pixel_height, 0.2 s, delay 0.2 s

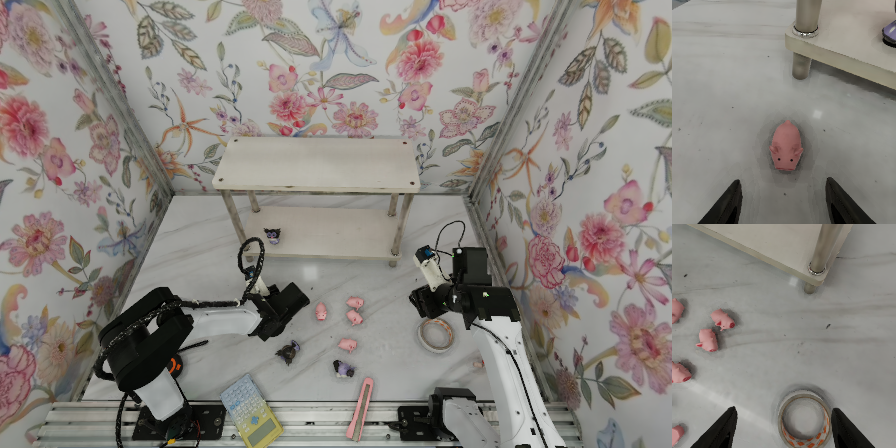R 215 703 369, -23 83 51, 91 -1 42, 66. L -222 827 431, -41 57 71, 87 2 49, 60. Camera 876, 0 77 64, 100 0 0

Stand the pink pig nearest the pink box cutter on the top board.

R425293174500500500501 L256290026500512499499
